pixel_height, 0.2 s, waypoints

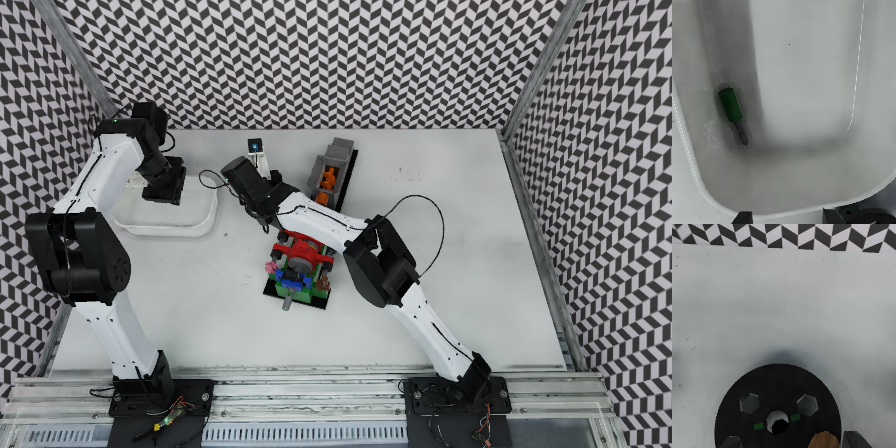R -177 769 600, -16 55 82, 98 4 17, 43. L -361 745 532, -1 98 19, 7 -19 98, 31. Camera 880, 1 85 52, 100 -1 0

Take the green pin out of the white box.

R258180105502501498501 L178199121492494497501
